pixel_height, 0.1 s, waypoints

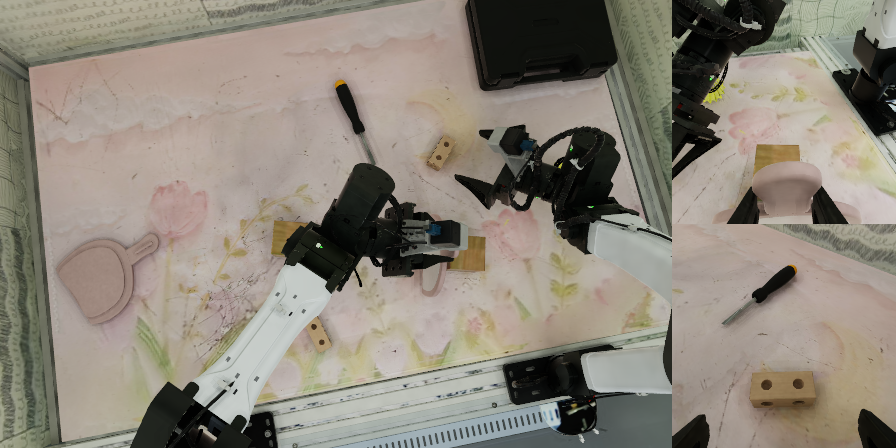R 241 762 232, -78 41 47, 51 -1 86, 89. L 164 674 64, 91 41 -8, -7 -5 -100, 32. Camera 832, 0 99 15, 100 0 0

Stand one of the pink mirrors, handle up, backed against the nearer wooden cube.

R473157071500500500501 L448245164504501497468
